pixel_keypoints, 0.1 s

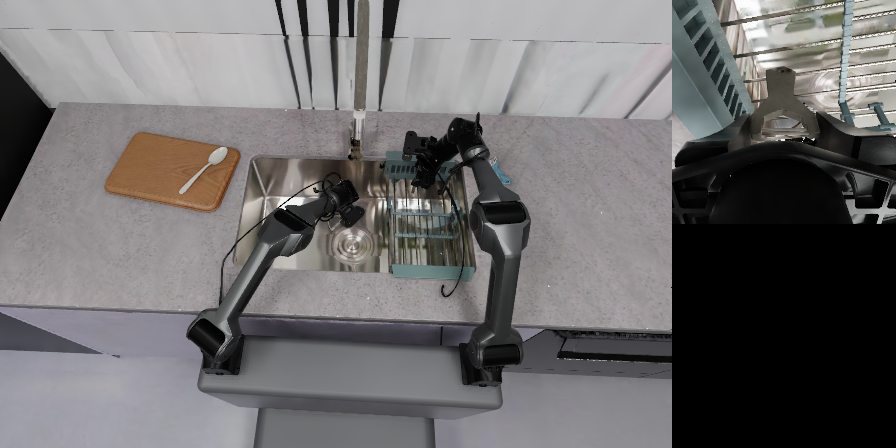R 229 -140 1135, -34 39 86, -21 86 -47, 54. L -36 -68 1309, -28 6 96, 71 -66 24, 52. Camera 1177, -1 -48 -87

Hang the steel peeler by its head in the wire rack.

R606389497583416489581429507 L499463499495460498481478500
